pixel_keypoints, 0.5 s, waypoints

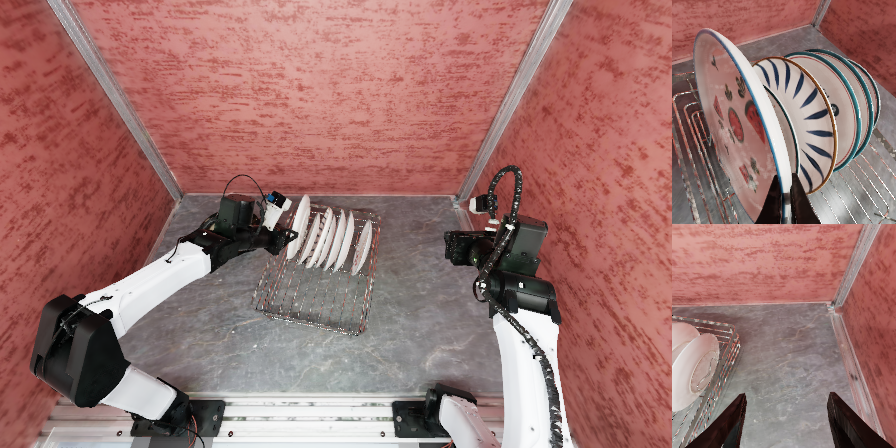R 290 27 630, 1 -33 94, 100 1 -1, 59. L -118 29 746, 67 -2 75, 71 34 -62, 9. Camera 799, 1 -63 -77

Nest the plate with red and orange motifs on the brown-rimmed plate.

R651553501605518501642519502 L380494269435479289431469278
